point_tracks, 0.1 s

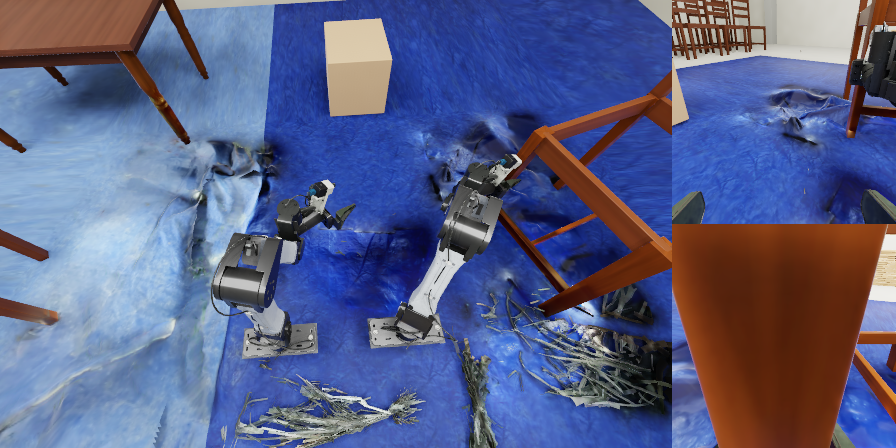R 542 -146 885, 94 -30 17, 35 81 -48, 42. L 18 -80 844, 80 -53 29, 60 68 -41, 92. Camera 957, -2 -49 -87
0: (478.8, 187.7, 0.865)
1: (505.8, 169.4, 0.900)
2: (518.7, 184.1, 0.870)
10: (308.3, 218.3, 0.809)
11: (354.1, 209.5, 0.821)
12: (330.6, 184.8, 0.867)

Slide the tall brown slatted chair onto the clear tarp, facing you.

0: (478.7, 187.1, 0.864)
1: (509.3, 173.0, 0.890)
2: (513.6, 177.7, 0.881)
10: (308.3, 218.2, 0.809)
11: (354.0, 209.4, 0.821)
12: (330.6, 184.7, 0.867)
